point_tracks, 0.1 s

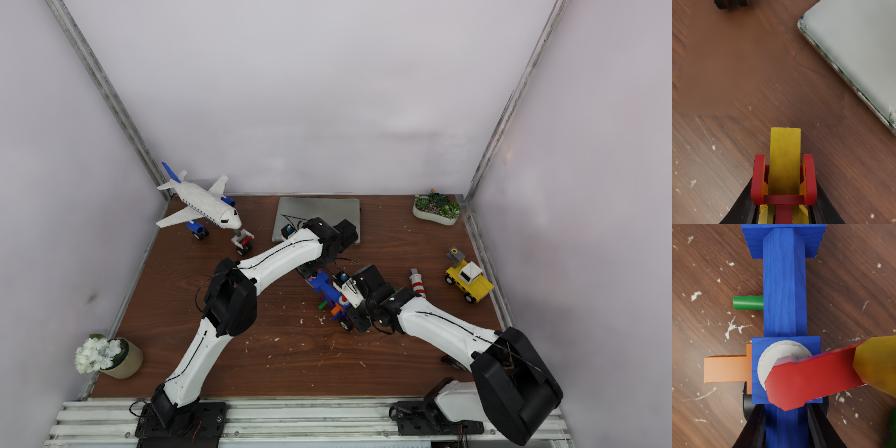R 49 238 871, -35 29 89, 69 -56 46, 28. L -97 116 946, -38 25 89, 68 -58 45, 34. Camera 896, 1 -63 -78
0: (374.3, 308.9, 0.764)
1: (348.1, 317.2, 0.860)
2: (359.8, 305.2, 0.881)
10: (316.8, 256.9, 0.839)
11: (310.0, 257.4, 0.958)
12: (296.7, 269.0, 0.933)

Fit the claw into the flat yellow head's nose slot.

0: (374.3, 308.8, 0.764)
1: (349.9, 315.3, 0.863)
2: (358.1, 306.8, 0.878)
10: (317.1, 257.4, 0.839)
11: (308.2, 258.8, 0.955)
12: (298.3, 267.4, 0.937)
